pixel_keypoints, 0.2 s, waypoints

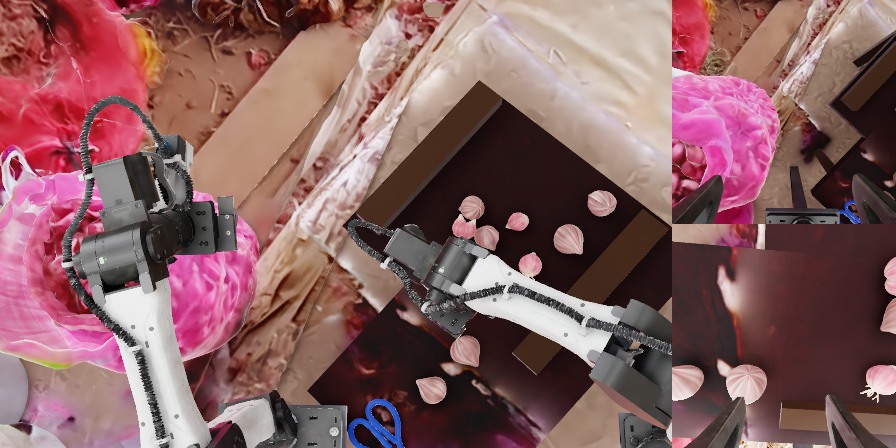R 188 119 1180, 18 25 95, 62 -78 9, 58. L -184 -9 1046, 17 -17 97, 98 -3 -18, 94. Camera 1280, -19 -25 -95

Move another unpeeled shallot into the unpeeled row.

R628561514615617512645556512 L328515500
